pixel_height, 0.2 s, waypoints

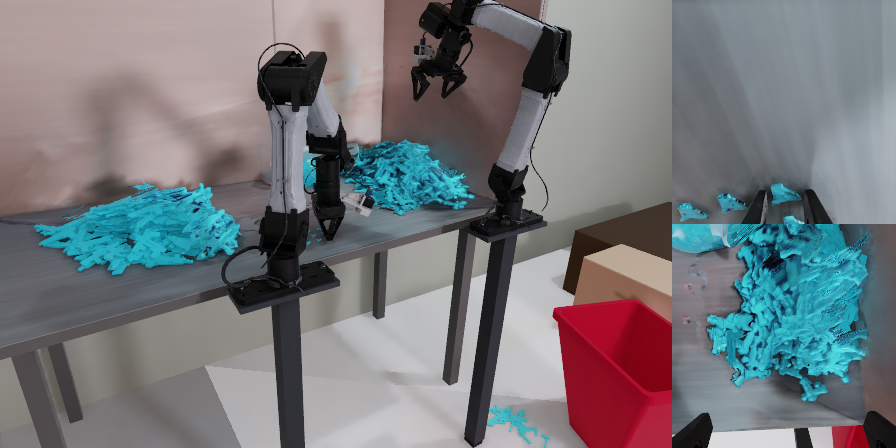R 260 193 1336, -21 90 39, 88 0 48, 95. L -19 491 1074, 0 100 0, 22 0 -97, 24. Camera 505, 0 40 92, 100 0 0

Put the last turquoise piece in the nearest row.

R431095312 L329225034508498497501
